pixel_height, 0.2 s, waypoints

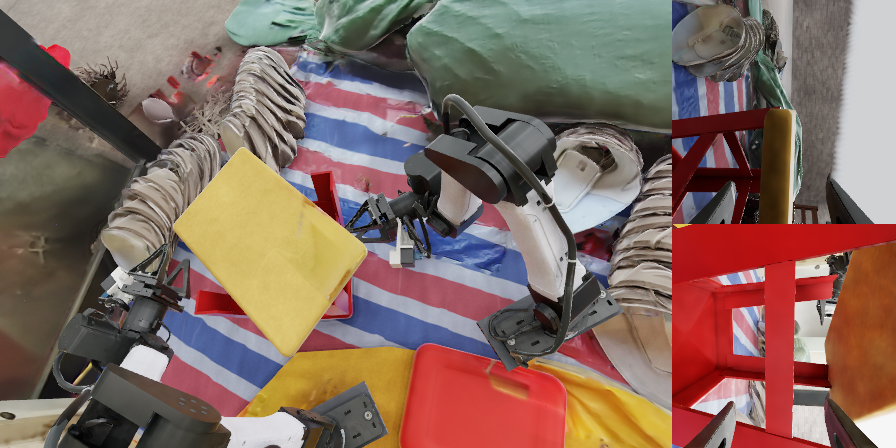R -129 688 285, -93 8 -35, -8 -100 -1, 60. L -455 566 219, 22 11 97, 4 -99 10, 61. Camera 883, -22 89 40, 97 24 0

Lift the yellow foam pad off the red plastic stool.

R354236193498500499499 L178257313499501496499
